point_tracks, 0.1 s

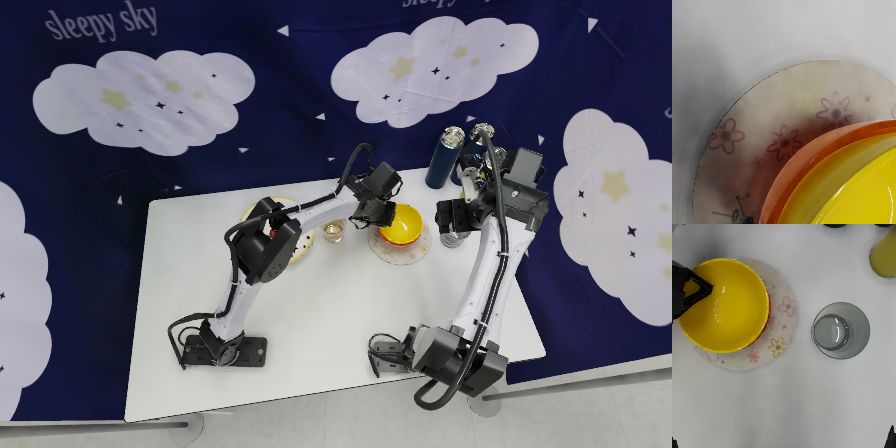R 264 -17 773, -6 2 100, 99 -11 6, 91. L 131 -14 1009, 38 22 90, 89 18 -42, 15. Camera 937, 0 -47 -88
0: (486.8, 213.1, 0.653)
1: (434.5, 218.7, 0.769)
2: (485.0, 212.9, 0.776)
10: (370.2, 207.9, 0.901)
11: (389.0, 220.2, 1.001)
12: (377.2, 218.1, 1.016)

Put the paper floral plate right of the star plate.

0: (486.8, 213.1, 0.653)
1: (434.4, 218.7, 0.769)
2: (485.1, 212.9, 0.776)
10: (373.5, 206.7, 0.899)
11: (389.6, 218.5, 1.003)
12: (382.8, 217.2, 1.011)
